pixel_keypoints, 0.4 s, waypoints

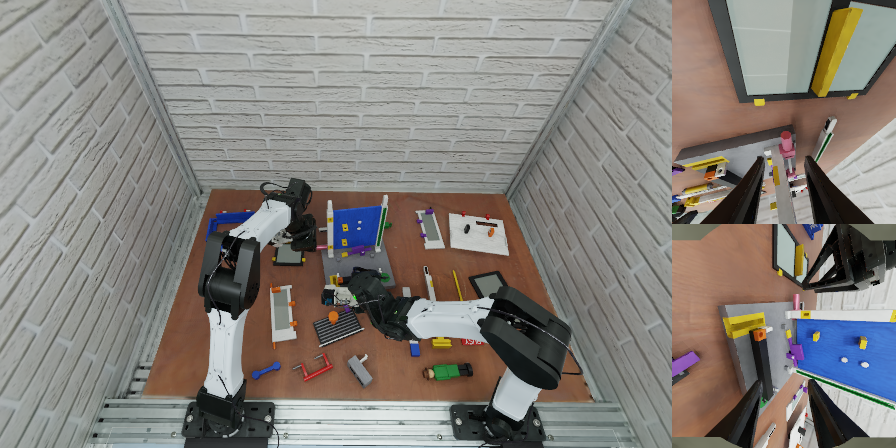R 58 149 904, -23 -30 92, -1 -95 -31, 47. L -72 57 1005, 28 42 86, -5 -89 45, 40. Camera 897, 1 -62 -78

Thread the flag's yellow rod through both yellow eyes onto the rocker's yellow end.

R582620460575629458570597490 L429493375452498392441531403
